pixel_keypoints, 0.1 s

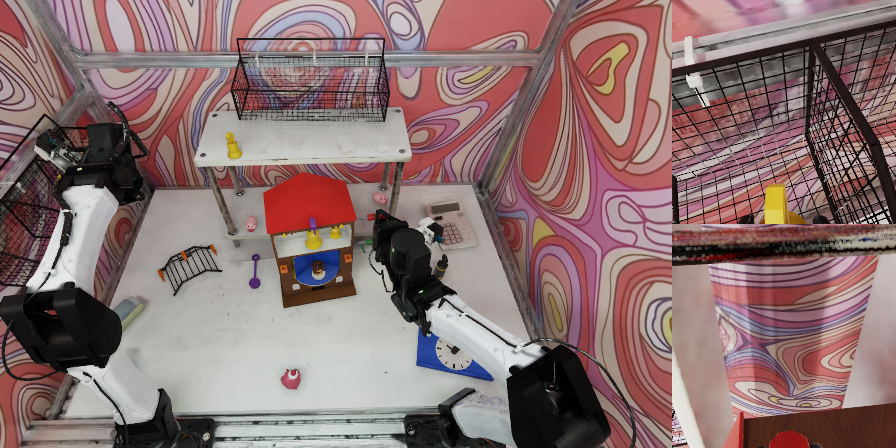R 100 -16 798, -18 -67 72, 4 73 69, 14. L -554 -80 741, -88 3 47, 31 -72 62, 23. Camera 873, -1 -63 -78

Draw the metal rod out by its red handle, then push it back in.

R560548500544483503543496497 L269436501247429505227457495
